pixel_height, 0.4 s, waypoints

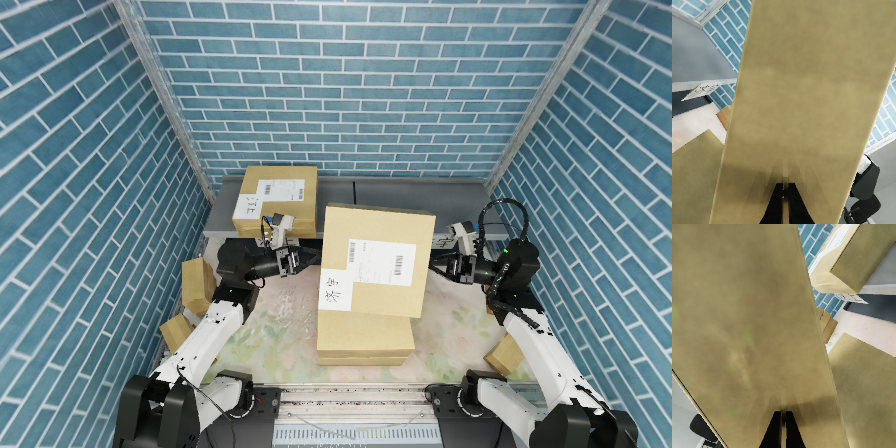R 230 559 348, -98 1 20, 12 83 55, 3. L -33 546 361, 98 -8 20, 6 -81 -58, 3. Camera 881, 1 77 64, 100 -2 0

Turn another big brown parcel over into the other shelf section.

R442259337474510501501 L336251340472507495501
